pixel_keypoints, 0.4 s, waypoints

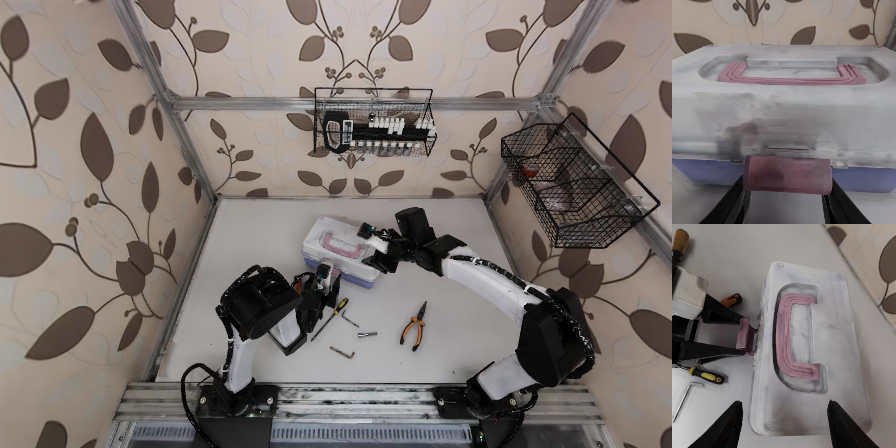R 96 78 834, -61 10 78, 38 -83 41, 61. L -15 159 916, 37 -57 73, 92 30 -24, 49. Camera 885, -1 -64 -77

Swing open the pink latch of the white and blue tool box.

R567539500529558503538524498 L479620494504579492487569490
